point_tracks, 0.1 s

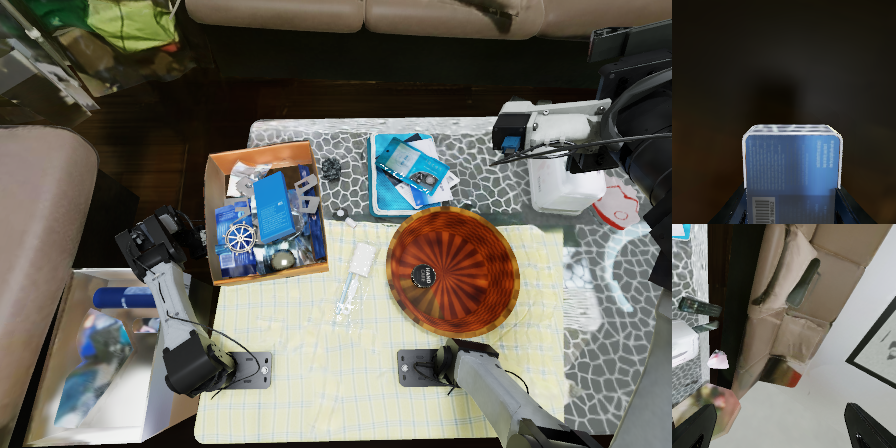R 280 -154 346, 14 -70 70, -29 -70 -65, 92. L -440 80 1142, 27 25 93, 31 89 -33, 56. Camera 736, 1 -34 -94
0: (655.5, 138.8, 0.262)
1: (583.3, 127.8, 0.382)
2: (607.5, 24.1, 0.309)
10: (189.5, 239.3, 1.030)
11: (214.9, 256.1, 1.129)
12: (211.1, 236.7, 1.154)

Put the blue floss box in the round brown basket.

0: (655.7, 138.6, 0.262)
1: (583.3, 127.9, 0.382)
2: (607.5, 23.9, 0.309)
10: (190.6, 239.3, 1.031)
11: (215.3, 250.9, 1.136)
12: (213.7, 241.8, 1.148)
